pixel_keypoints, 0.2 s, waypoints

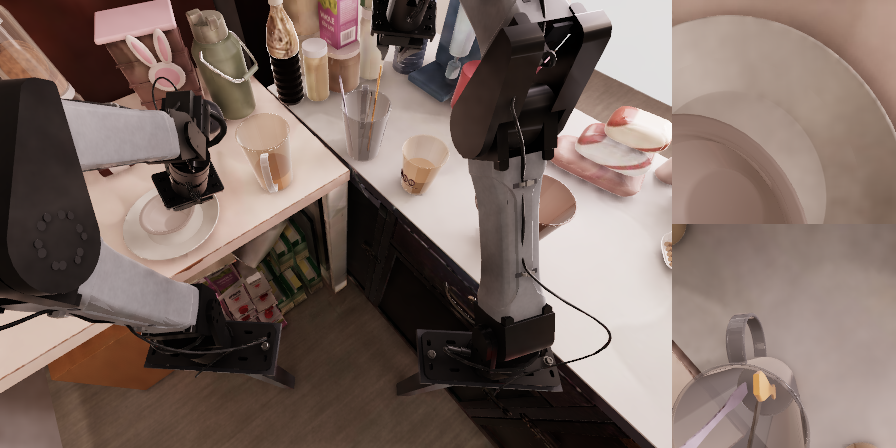R 104 -315 575, -4 16 99, 100 8 3, 28. L -293 -50 619, -42 26 87, 79 -38 49, 14. Camera 553, -2 -52 -86

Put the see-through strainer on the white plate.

R574163500544245500567249500 L354424500360456497346463501
